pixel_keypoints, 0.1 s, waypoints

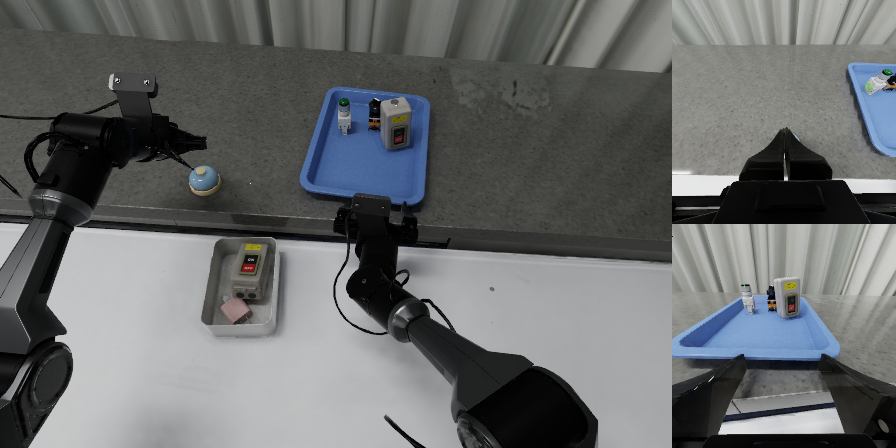R 80 -34 714, 17 -64 75, 98 14 -11, 85. L -273 -148 656, 1 -25 97, 100 6 0, 0. Camera 689, 0 -58 -82

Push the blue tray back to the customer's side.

R535510520517443517569454517 L307376499348372499336371500
